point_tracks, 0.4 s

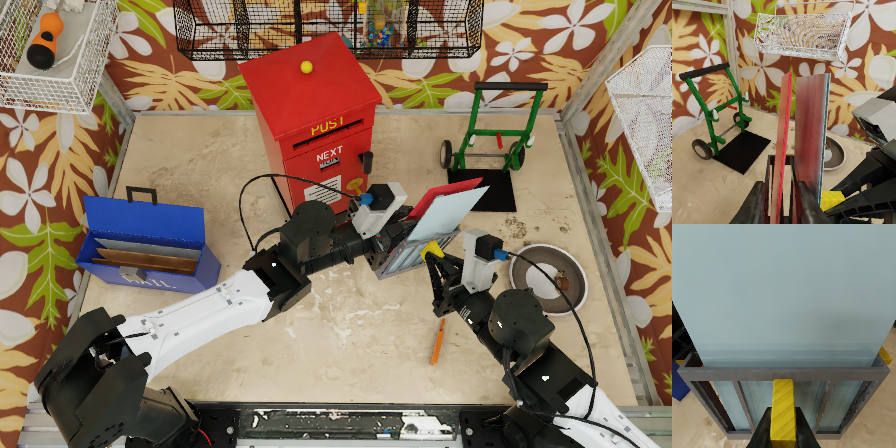R 166 57 701, -47 -65 60, 87 -20 46, 12. L 119 -9 662, 91 -32 26, 41 79 -46, 23. Camera 855, -2 -45 -89
0: (482.2, 313.1, 0.629)
1: (426.9, 259.9, 0.693)
2: (441.2, 255.4, 0.708)
10: (342.1, 242.8, 0.631)
11: (417.0, 228.8, 0.652)
12: (403.7, 207.8, 0.672)

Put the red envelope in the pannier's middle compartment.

0: (483.0, 311.8, 0.626)
1: (429.9, 257.3, 0.692)
2: (438.9, 254.4, 0.701)
10: (345.1, 241.1, 0.626)
11: (420.3, 225.9, 0.647)
12: (406.9, 205.3, 0.667)
